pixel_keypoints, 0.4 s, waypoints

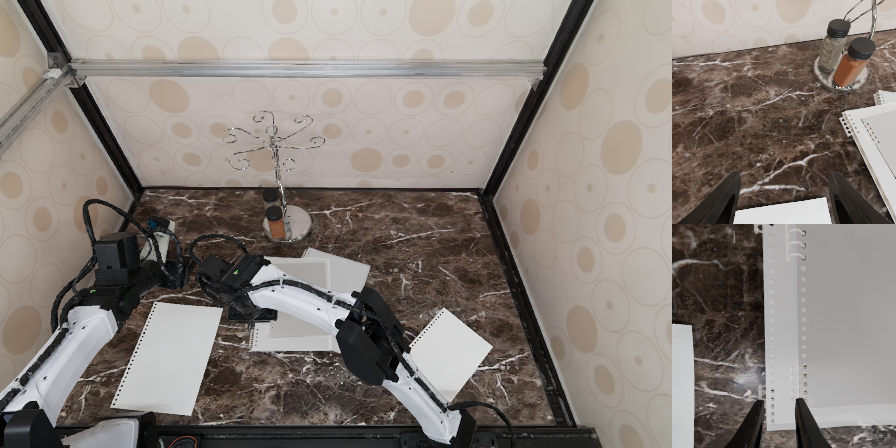R -179 206 865, -4 41 91, 100 0 5, 25. L -357 78 844, 16 -22 96, 98 16 -13, 67. Camera 886, 1 -64 -77

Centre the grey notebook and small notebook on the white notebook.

R431601462428622466451622465 L309581500361557500326546500
